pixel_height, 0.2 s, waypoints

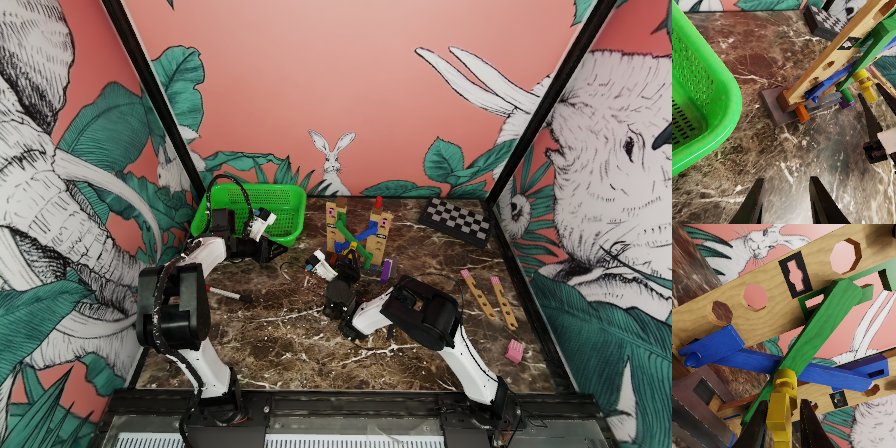R 48 748 504, 27 -1 96, 37 -92 -12, 22. L -159 737 521, 76 53 37, 63 -45 -64, 32. Camera 879, 1 77 64, 100 -1 0

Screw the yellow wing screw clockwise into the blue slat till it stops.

R350255133500500502478 L281248143501501500501
